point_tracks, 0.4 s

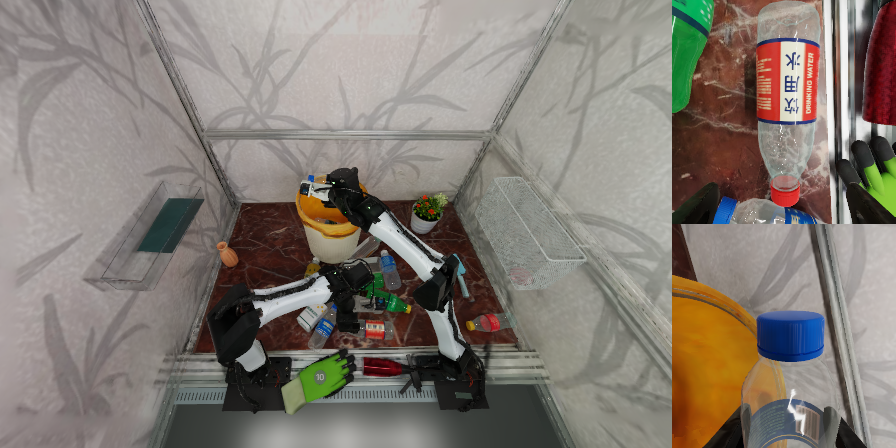R -28 -138 794, -36 -49 79, 22 -87 -44, 46. L 62 305 769, 32 69 65, -5 69 -72, 81. Camera 888, 1 -64 -77
0: (341.1, 197.2, 0.698)
1: (325.7, 192.0, 0.808)
2: (329.7, 173.4, 0.779)
10: (344.0, 299.9, 0.691)
11: (355.0, 333.7, 0.733)
12: (354.9, 303.2, 0.805)

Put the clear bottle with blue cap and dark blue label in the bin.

0: (341.1, 197.5, 0.700)
1: (324.7, 197.3, 0.818)
2: (330.9, 168.1, 0.773)
10: (344.9, 300.8, 0.694)
11: (355.7, 334.3, 0.736)
12: (355.6, 304.0, 0.808)
